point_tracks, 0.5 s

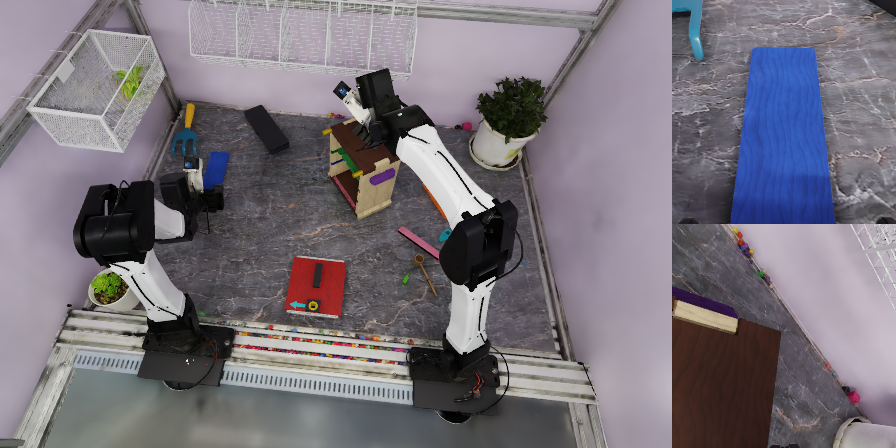R 94 -248 863, 2 -35 94, 64 -71 -28, 0. L -365 -103 1029, 3 -48 88, 100 5 0, 75. Camera 888, 2 -50 -87
0: (380.3, 123.9, 0.751)
1: (372.9, 122.7, 0.866)
2: (378.6, 116.0, 0.860)
10: (190.8, 206.2, 0.924)
11: (223.5, 188.5, 1.029)
12: (190.0, 186.9, 1.030)

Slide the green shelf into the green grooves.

10: (191.4, 204.4, 0.927)
11: (223.8, 186.0, 1.031)
12: (190.4, 184.6, 1.032)
